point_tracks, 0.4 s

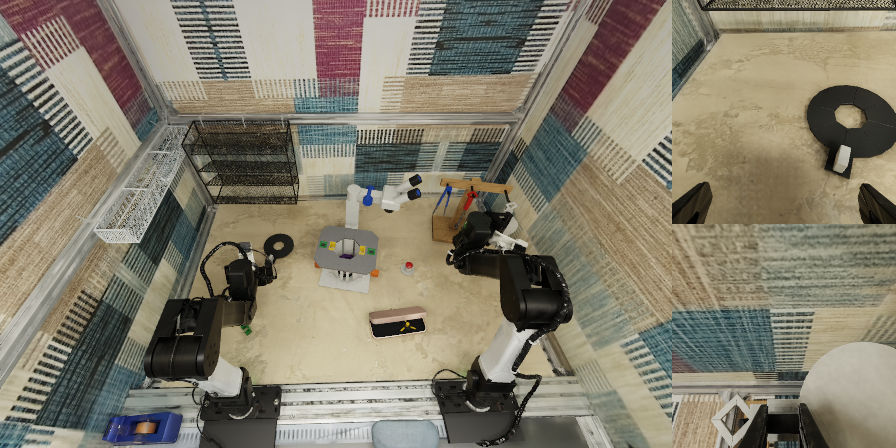R 520 -18 866, 87 -39 31, 1 63 78, 20. L -279 131 933, -18 -38 91, 98 -7 16, 93. Camera 884, -1 -63 -77
0: (478.2, 234.1, 0.829)
1: (509.2, 214.0, 0.850)
2: (503.2, 222.4, 0.881)
10: (247.4, 284.7, 0.824)
11: (268.9, 262.1, 0.942)
12: (233.4, 265.4, 0.923)

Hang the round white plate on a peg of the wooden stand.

0: (477.1, 233.5, 0.830)
1: (506.8, 214.6, 0.857)
2: (502.7, 220.5, 0.879)
